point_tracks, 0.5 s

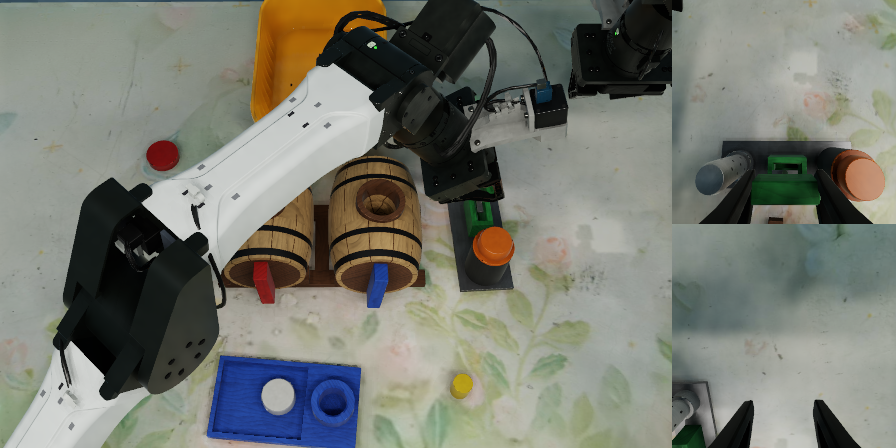R 295 -153 795, -3 25 97, 100 -1 3, 44. L 162 -51 736, 62 33 71, 6 88 -46, 44. Camera 730, 0 -46 -89
0: (643.0, 36.0, 0.678)
1: (567.4, 89.9, 0.793)
2: (622.5, 89.7, 0.796)
10: (430.1, 126.5, 0.651)
11: (494.7, 201.6, 0.722)
12: (485.1, 150.1, 0.751)

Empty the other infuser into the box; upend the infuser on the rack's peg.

0: (642.9, 36.0, 0.678)
1: (567.4, 89.9, 0.794)
2: (622.5, 89.7, 0.796)
10: (430.6, 126.6, 0.649)
11: (493.4, 184.0, 0.728)
12: (490.5, 167.8, 0.738)
